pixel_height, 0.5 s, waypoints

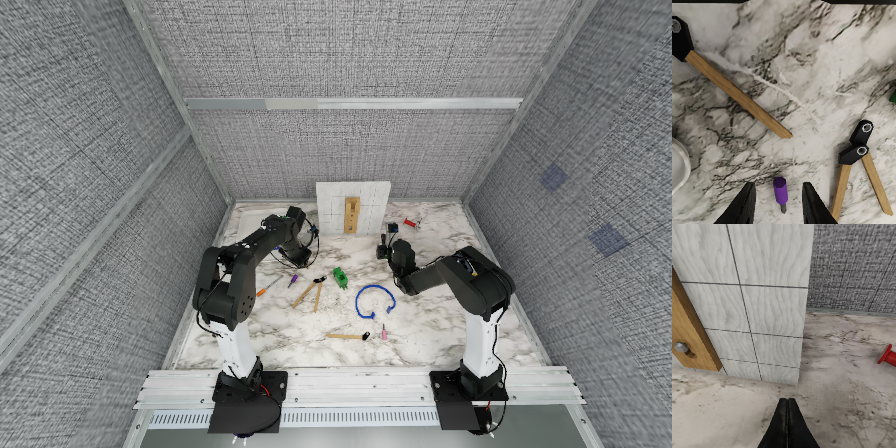R 188 719 534, -17 25 95, 99 1 17, 2. L -129 732 426, 12 99 9, 80 -4 -59, 35. Camera 796, 0 77 64, 100 0 0

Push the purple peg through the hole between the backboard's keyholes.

R383237078500500500499 L294270064480489523501
